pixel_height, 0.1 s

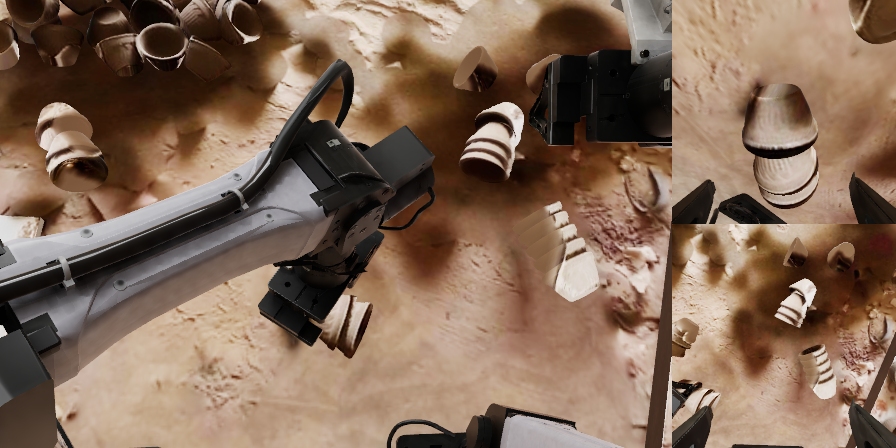R 249 379 278, -4 89 45, 100 1 5, 92. L 27 586 175, 4 100 -5, 53 2 84, 91. Camera 681, 7 91 40, 100 -7 0

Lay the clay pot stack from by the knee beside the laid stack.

R592115302 L326297104500497497501
